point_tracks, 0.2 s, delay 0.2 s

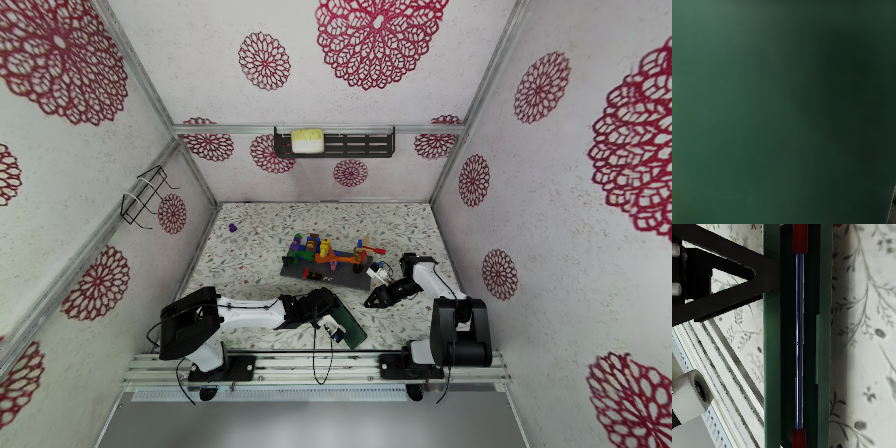R 117 269 781, -76 52 39, 53 17 83, 40. L -16 308 841, 48 22 85, -64 75 16, 69. Camera 887, 0 -64 -77
0: (401.2, 288.8, 0.735)
1: (366.6, 304.5, 0.756)
2: (373.9, 302.4, 0.806)
10: (313.1, 311.8, 0.739)
11: (323.8, 316.9, 0.848)
12: (339.4, 300.0, 0.834)

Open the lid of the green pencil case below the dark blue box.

0: (401.3, 288.8, 0.735)
1: (366.7, 304.5, 0.756)
2: (373.9, 302.4, 0.806)
10: (313.4, 312.5, 0.740)
11: (327.2, 314.5, 0.849)
12: (339.9, 299.7, 0.831)
